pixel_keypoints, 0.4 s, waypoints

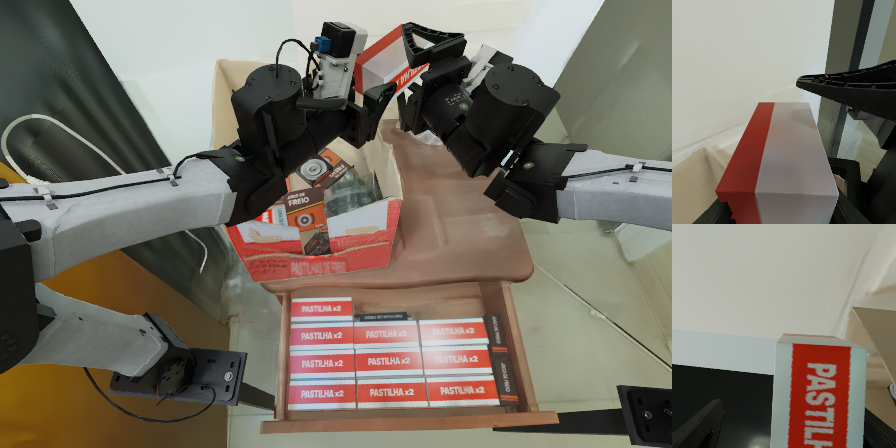R 96 -228 511, -44 -81 39, 5 41 91, 85. L 53 -199 519, 68 -63 37, 73 57 -38, 57. Camera 649, -4 -48 -87

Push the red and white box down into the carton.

R629360504586216500575313510 L475342472552283477521257462
